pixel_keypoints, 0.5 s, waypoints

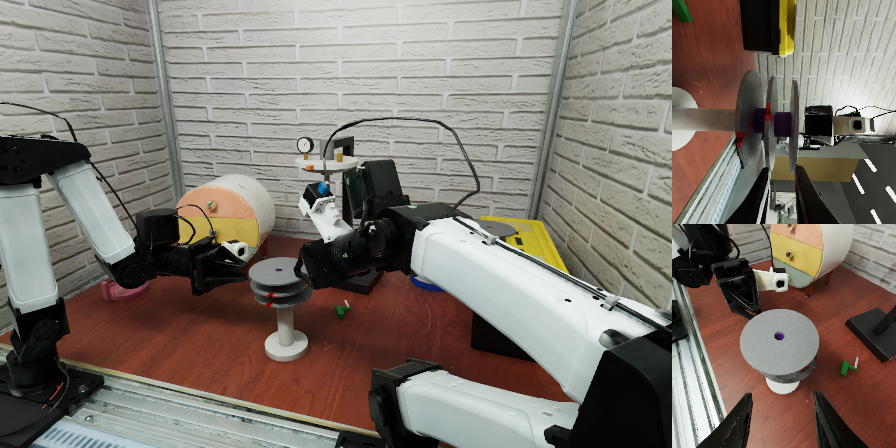R -37 68 587, -57 26 78, 76 -22 62, 47. L -180 89 685, 96 11 -26, 3 -95 -30, 20. Camera 462, 0 -95 -32

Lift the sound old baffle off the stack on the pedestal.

R522541500459573497494553502 L352552495404548491406580495
